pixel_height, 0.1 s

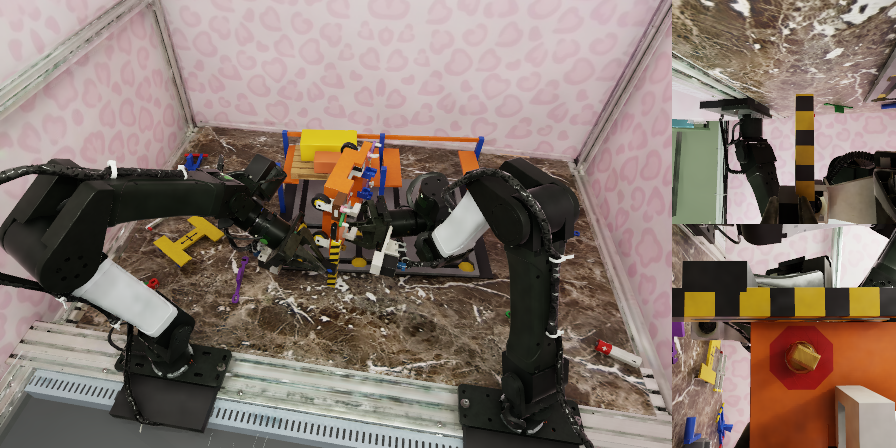R 8 584 525, -99 -5 -16, 5 -100 -4, 31. L -26 612 457, 79 56 -26, 32 -3 95, 12. Camera 746, 0 74 67, 100 0 0

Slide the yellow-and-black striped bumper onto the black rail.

R339226164500500500469 L321264136500501499488
